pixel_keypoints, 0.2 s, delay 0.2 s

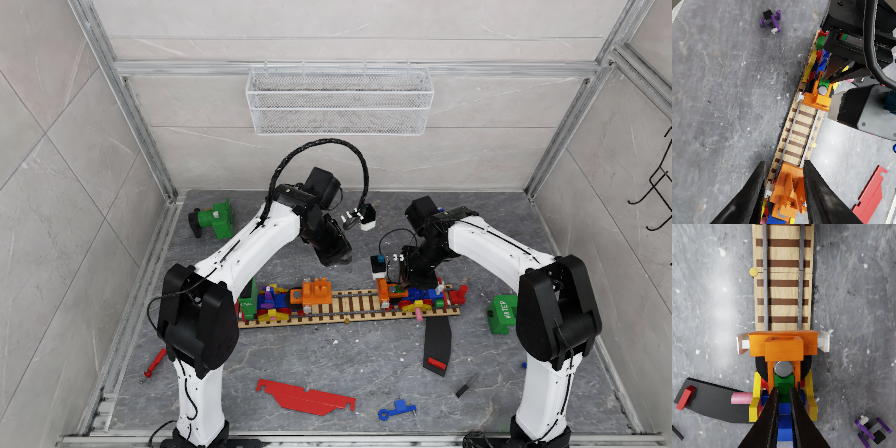R 161 145 909, -31 61 73, -9 -78 62, 12. L 16 66 859, 44 44 79, 39 69 -60, 36. Camera 888, 1 -64 -77

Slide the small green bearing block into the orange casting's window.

R595548493573597497572586490 L482510500511556502503532498
